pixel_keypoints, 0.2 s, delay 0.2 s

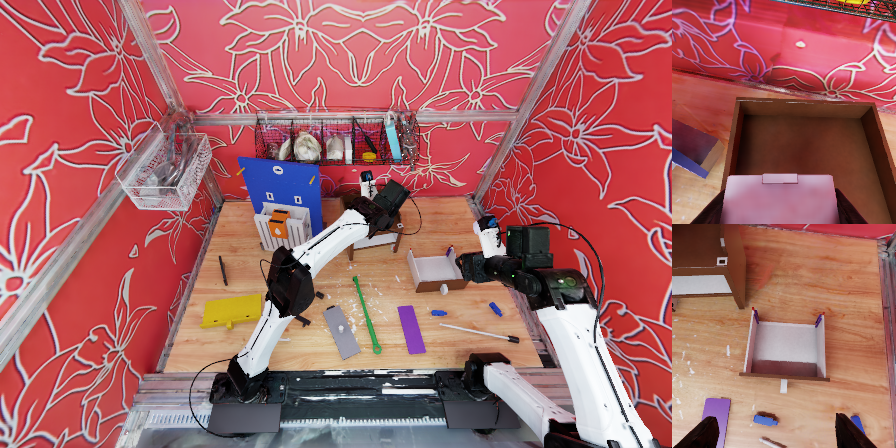R 353 93 702, -9 -5 99, 99 -13 8, 72. L 94 -61 869, -13 -27 95, 98 -20 7, 58. Camera 862, -1 -66 -75

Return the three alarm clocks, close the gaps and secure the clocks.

R674568488628558495660557486 L539491530534473523523476525
